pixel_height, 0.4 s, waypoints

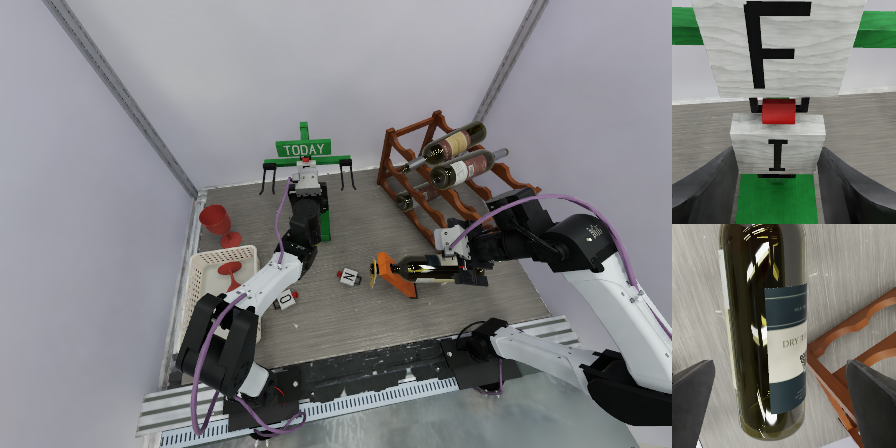R 278 561 263, -51 82 24, 2 -26 96, 87. L -80 572 489, -7 1 100, 100 0 7, 49. Camera 824, 0 84 54, 100 1 0

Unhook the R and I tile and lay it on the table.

R453257263500499499501 L309187255502500499493
